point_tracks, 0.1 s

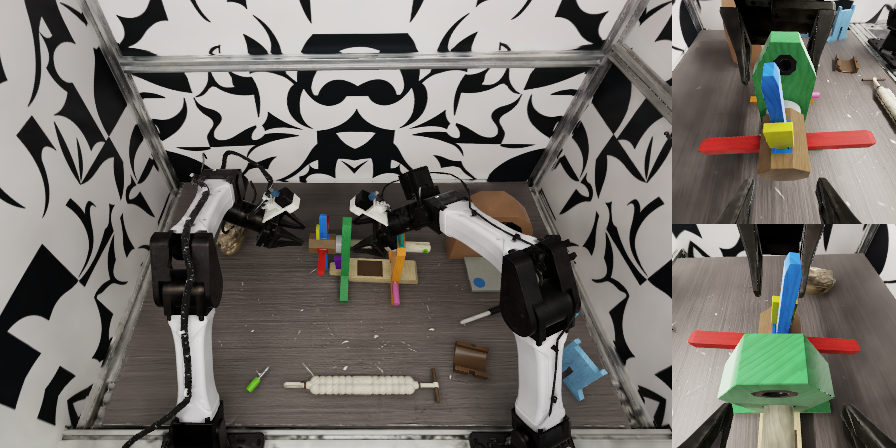R 49 25 901, -85 29 45, 6 -78 62, 76. L -87 22 899, 89 33 31, -6 77 -64, 43. Camera 882, 0 -63 -78
0: (403.9, 219.7, 0.847)
1: (356.1, 251.8, 0.871)
2: (357.1, 218.9, 0.931)
10: (249.6, 216.2, 0.861)
11: (297.1, 244.2, 0.878)
12: (300.4, 223.2, 0.919)

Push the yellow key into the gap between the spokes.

0: (412.0, 215.8, 0.828)
1: (362.4, 248.3, 0.849)
2: (362.8, 214.8, 0.909)
10: (244.3, 213.1, 0.850)
11: (293.3, 240.4, 0.866)
12: (296.7, 218.7, 0.906)
